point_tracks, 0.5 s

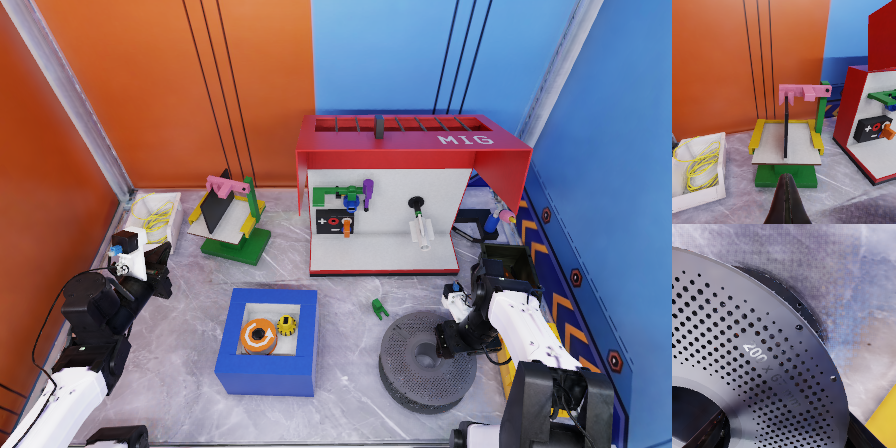R 255 267 831, -12 61 78, 98 -6 20, 73. L -332 47 768, 25 -68 69, 97 20 -16, 0. Camera 873, 0 -65 -76
0: (479.1, 326.9, 0.738)
1: (435.8, 352.9, 0.822)
2: (476.3, 347.4, 0.840)
10: (128.7, 297.8, 0.686)
11: (171.0, 249.2, 0.767)
12: (161.8, 247.1, 0.770)

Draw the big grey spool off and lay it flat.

0: (480.2, 329.4, 0.736)
1: (441.2, 357.4, 0.819)
2: (476.1, 352.3, 0.834)
10: (128.8, 297.9, 0.686)
11: (171.1, 249.3, 0.767)
12: (161.9, 247.1, 0.770)
